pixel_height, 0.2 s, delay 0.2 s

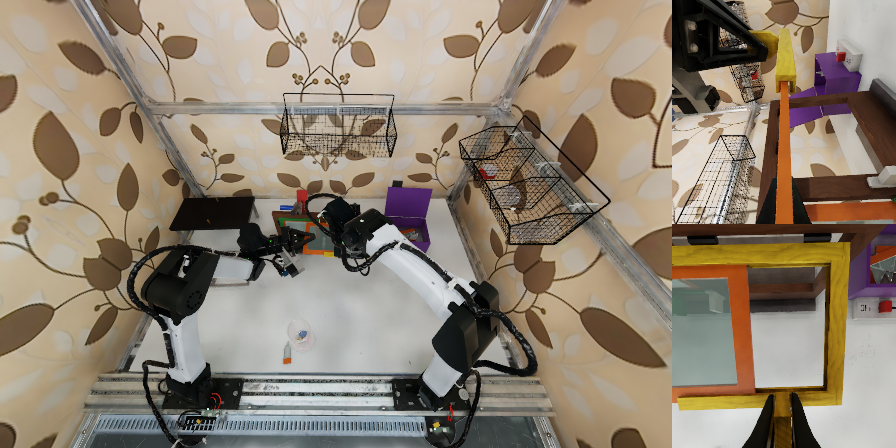R 48 608 396, 3 90 44, 100 -1 -5, 10. L -78 631 455, 98 -2 21, -1 99 13, 4. Camera 801, 0 78 63, 100 0 0

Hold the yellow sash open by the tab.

R353249193500500500496 L317238169500500500496
